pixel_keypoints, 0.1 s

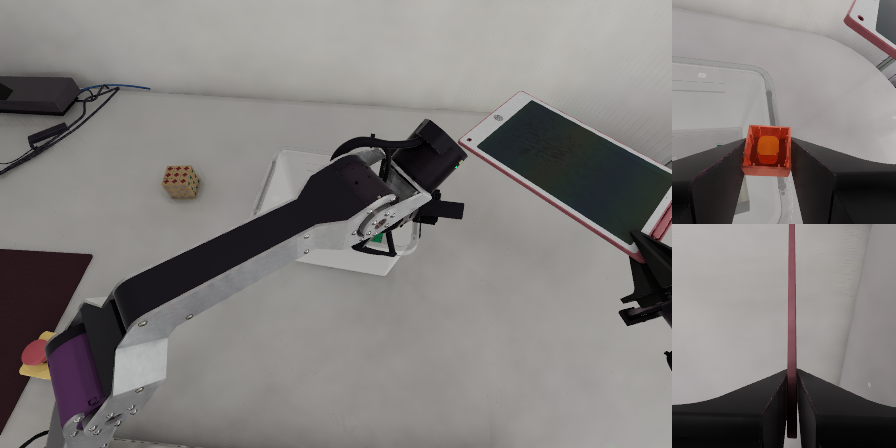R 386 20 406, -22 -84 50, -1 52 86, 6. L 116 -35 509, 37 -9 92, 92 14 -36, 30. Camera 635, 0 -51 -86

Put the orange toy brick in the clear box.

R866664500805517507793528494 L533454560558460559547459537
